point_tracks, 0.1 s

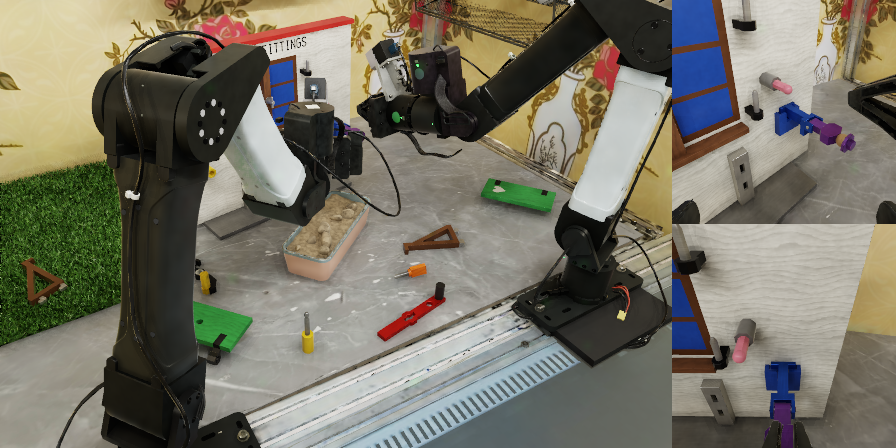R 50 -205 950, -61 -22 76, 78 -36 52, 8. L -26 -138 873, 6 -45 89, 100 3 -5, 92. Camera 545, 0 -83 -56
0: (412.7, 113.3, 0.858)
1: (358.4, 111.1, 0.943)
2: (369.9, 107.3, 0.957)
10: (313.6, 165.8, 0.766)
11: (354.7, 140.5, 0.870)
12: (286.3, 138.8, 0.875)

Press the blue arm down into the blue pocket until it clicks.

0: (412.8, 109.1, 0.852)
1: (358.4, 107.9, 0.937)
2: (369.8, 104.2, 0.951)
10: (313.7, 165.8, 0.766)
11: (354.6, 140.4, 0.870)
12: (286.3, 138.8, 0.875)
